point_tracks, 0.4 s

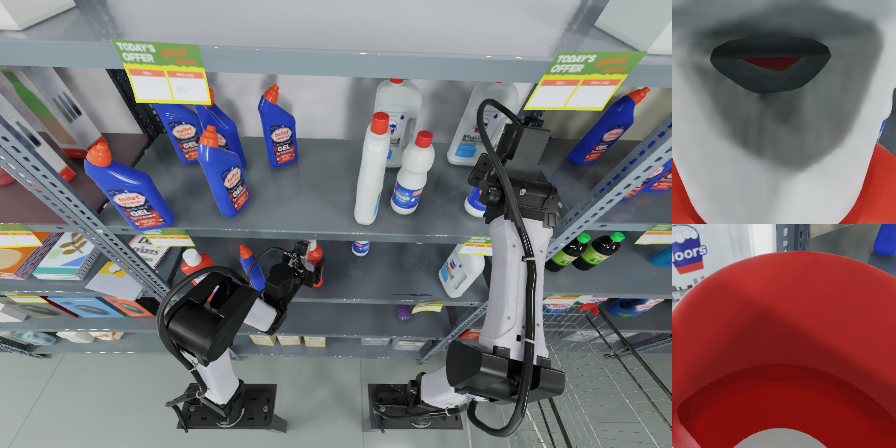R 361 -114 602, 48 -30 82, 84 43 -33, 59. L -79 97 849, 39 -55 74, 91 34 -23, 76. Camera 898, 2 -63 -78
0: (500.4, 181.9, 0.503)
1: (481.4, 165.8, 0.615)
2: (518.8, 179.0, 0.589)
10: (290.9, 282.8, 0.761)
11: (324.5, 260.9, 0.838)
12: (297.0, 249.7, 0.860)

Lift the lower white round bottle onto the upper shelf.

0: (498.2, 186.8, 0.502)
1: (488.1, 172.8, 0.607)
2: (506.1, 179.1, 0.595)
10: (290.6, 284.6, 0.769)
11: (318.4, 261.1, 0.851)
12: (302.7, 254.6, 0.865)
